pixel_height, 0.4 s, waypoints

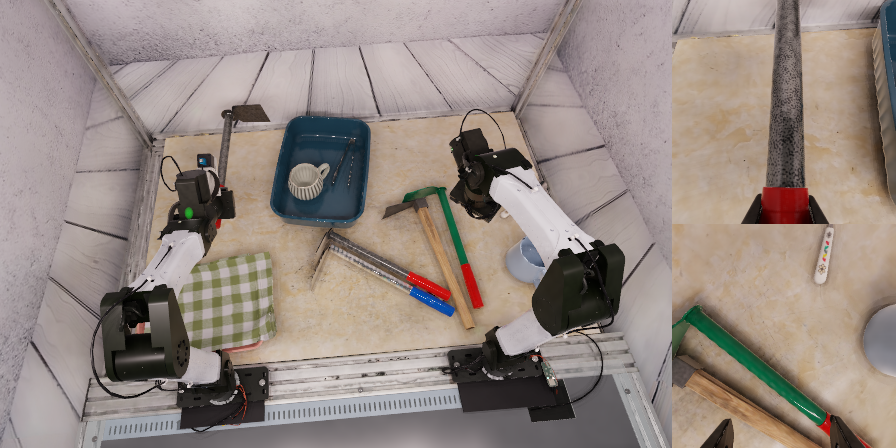R 309 798 481, 26 92 28, 76 -2 -65, 55. L -301 815 531, -5 62 78, 100 4 4, 26. Camera 960, -2 88 48, 100 2 0

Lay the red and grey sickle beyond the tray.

R477204166503500499501 L226209056501496496474
